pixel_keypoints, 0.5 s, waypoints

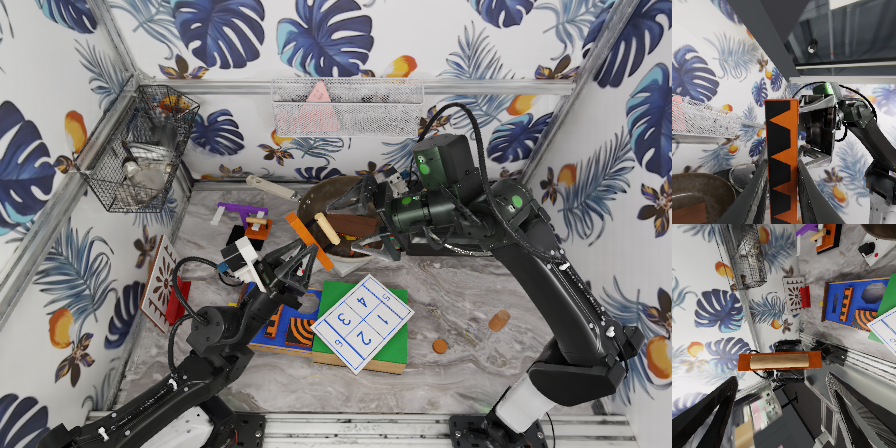R 19 6 587, -88 20 43, 45 66 61, 92. L -49 39 598, 63 -77 -5, 46 43 -78, 26. Camera 902, 1 -62 -78

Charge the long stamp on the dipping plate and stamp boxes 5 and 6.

R575481503490465500520533508 L427614500474538517469530484
